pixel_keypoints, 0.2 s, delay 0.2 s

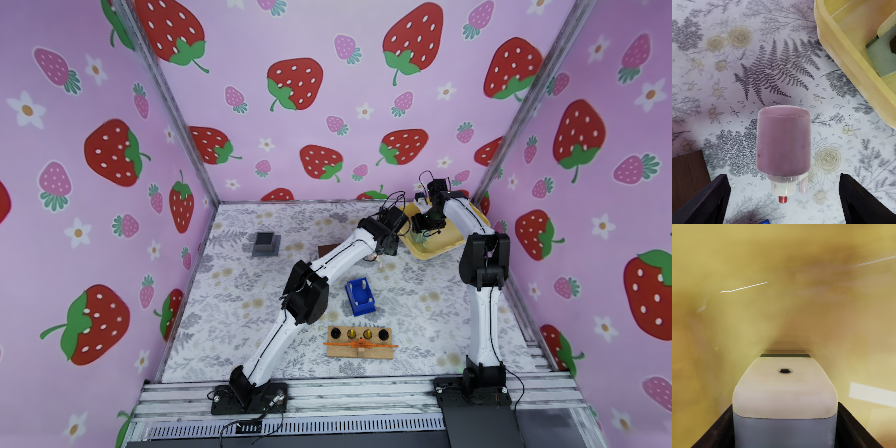R 335 15 1086, -8 36 93, 97 -18 15, 61. L 145 71 972, 11 16 98, 98 17 -13, 78. Camera 911, 0 -64 -77

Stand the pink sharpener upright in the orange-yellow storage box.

R598488503574510501597503503 L543525500556534499526527501
